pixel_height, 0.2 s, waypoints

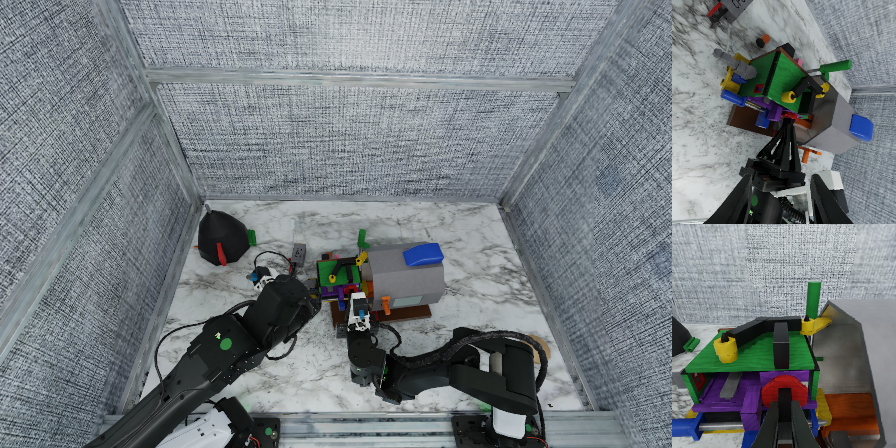R 62 752 368, -10 4 99, 100 1 10, 10. L -39 642 305, 38 67 64, 61 -70 36, 42. Camera 900, 2 78 63, 100 -3 0

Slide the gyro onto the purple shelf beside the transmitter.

R353298147500500500516 L310302257500500500501
